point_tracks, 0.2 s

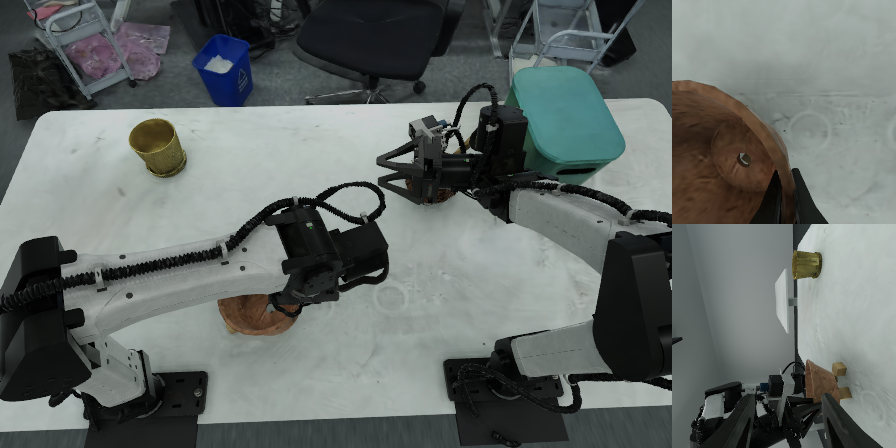R 81 -88 637, -98 -3 17, 14 49 86, 53. L -60 102 638, -15 24 96, 99 -1 15, 8. Camera 728, 1 -47 -89
0: (459.1, 171.6, 0.617)
1: (383.8, 157.4, 0.606)
2: (385.0, 184.1, 0.669)
10: (305.3, 277.3, 0.522)
11: (308.9, 284.9, 0.640)
12: (291.9, 285.4, 0.635)

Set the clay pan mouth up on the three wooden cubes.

0: (459.1, 171.6, 0.617)
1: (383.8, 157.6, 0.607)
2: (384.9, 183.9, 0.668)
10: (296.1, 282.7, 0.532)
11: (288.5, 288.5, 0.646)
12: (276.7, 288.3, 0.641)
